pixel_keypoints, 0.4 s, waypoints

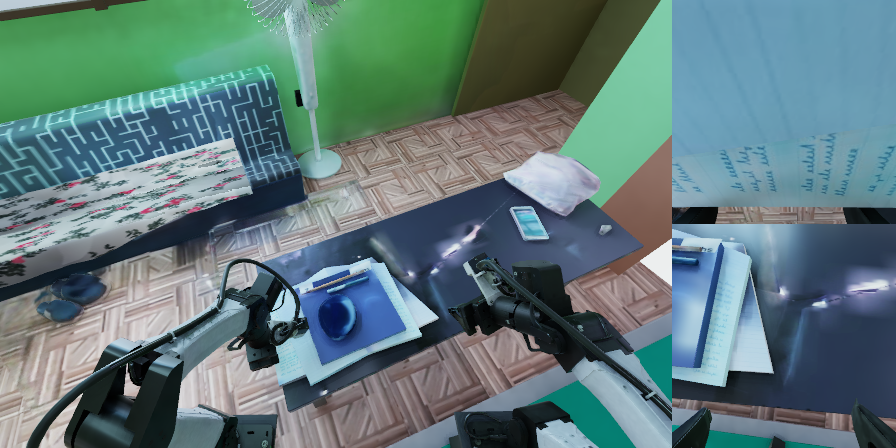R 295 172 685, -28 4 96, 89 -36 28, 90. L -176 310 775, 0 63 78, 31 74 -60, 77. Camera 802, -3 -62 -79

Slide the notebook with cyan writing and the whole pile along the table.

R677635499612633498652599501 L430647502447704500440645506
